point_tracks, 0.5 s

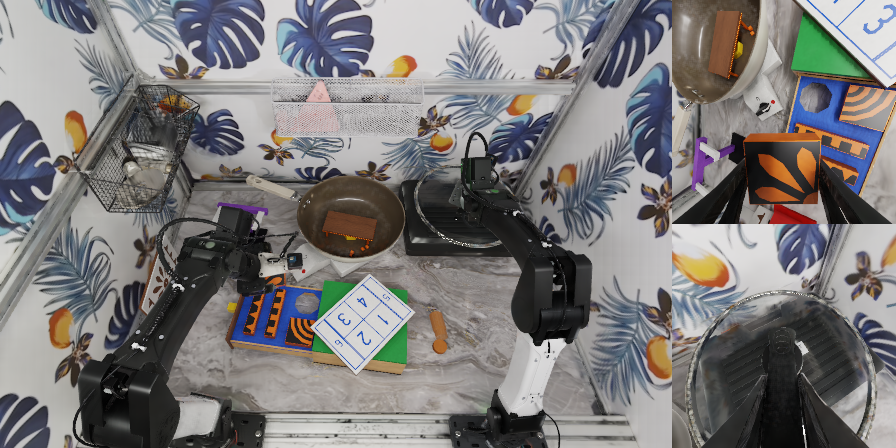R 373 -77 973, 32 -14 94, 88 40 -24, 32. L -153 114 825, 32 26 91, 10 95 -30, 64. Camera 902, 1 -62 -78
0: (473.2, 199.2, 0.861)
1: (462.2, 192.4, 0.979)
2: (480.6, 199.5, 0.967)
10: (241.6, 265.1, 0.715)
11: (271.4, 290.8, 0.812)
12: (269.7, 255.3, 0.837)

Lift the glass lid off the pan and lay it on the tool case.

0: (473.8, 201.1, 0.865)
1: (469.8, 197.4, 0.980)
2: (476.9, 200.3, 0.974)
10: (241.6, 265.1, 0.715)
11: (271.0, 281.9, 0.818)
12: (270.2, 263.9, 0.831)
